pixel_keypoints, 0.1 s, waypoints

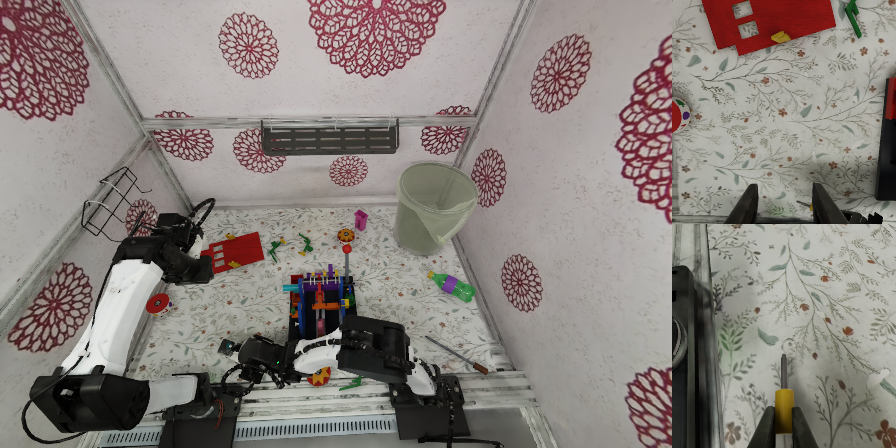R -278 394 769, -76 28 59, 22 -75 63, 12. L -368 145 734, -1 39 92, 100 -5 4, 34. Camera 884, 0 -65 -76

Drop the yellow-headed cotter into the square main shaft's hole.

R429701484402704488405694479 L346562500381577500358578500
